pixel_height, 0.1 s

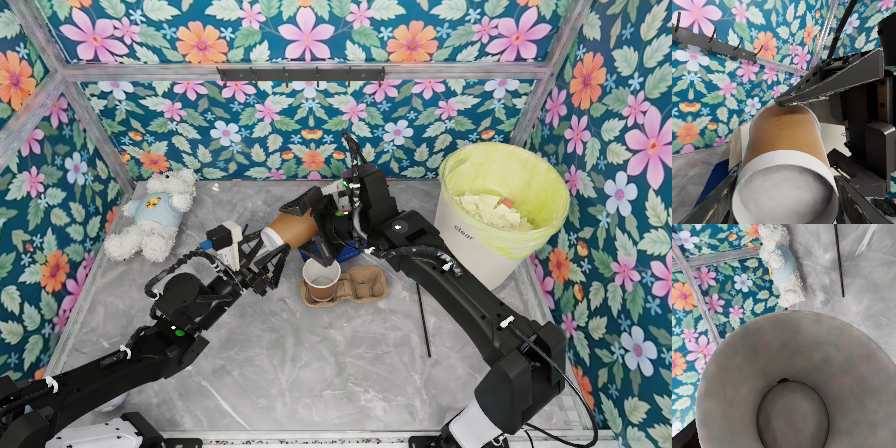R -75 581 450, -84 45 31, 35 88 -33, 90. L -116 592 425, 65 -17 74, 70 -25 -67, 65. Camera 895, 0 78 62, 100 0 0

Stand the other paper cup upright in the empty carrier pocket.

R296227308499503498501 L273242303500500500498
